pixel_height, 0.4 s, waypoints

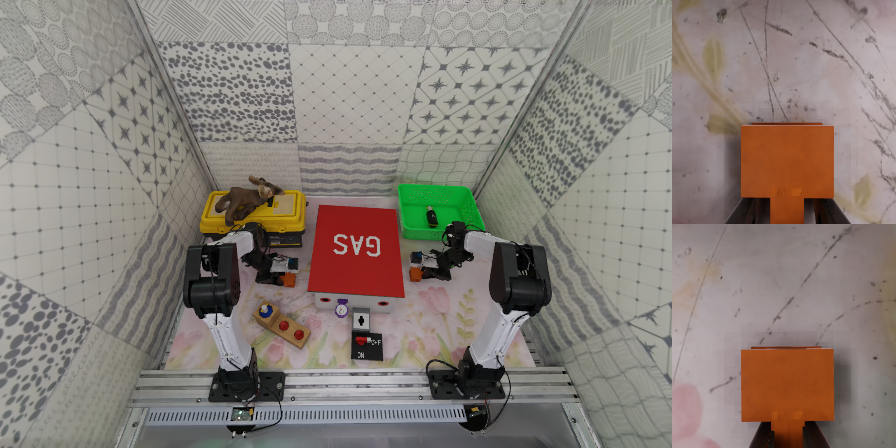R 336 867 478, -43 90 3, 6 -1 100, 16. L -177 866 455, 43 90 -2, -6 1 -100, 36. Camera 886, 2 77 63, 100 -2 0

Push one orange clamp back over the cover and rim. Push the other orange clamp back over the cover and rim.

R426271044500500500484 L280276044500500500464
